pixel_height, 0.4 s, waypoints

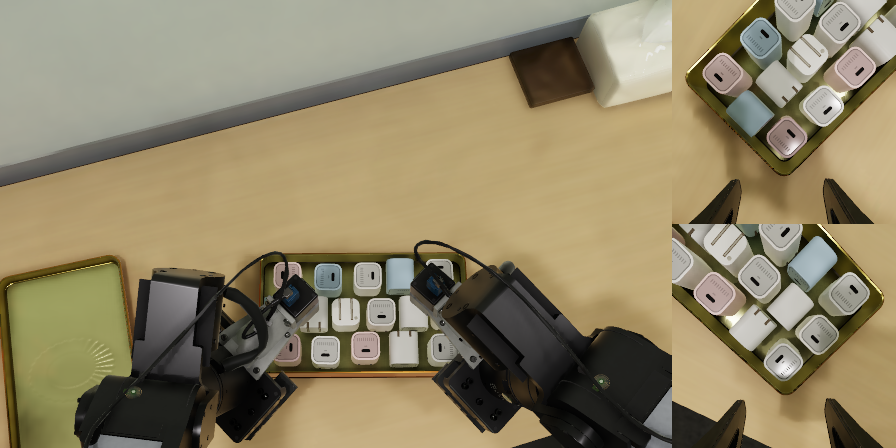R 134 762 119, -22 94 24, 71 -2 71, 59. L -77 766 115, 29 91 29, 71 0 -70, 59. Camera 838, 0 95 32, 100 0 0

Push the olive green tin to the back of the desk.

R463364032498499500501 L265366032500500500501
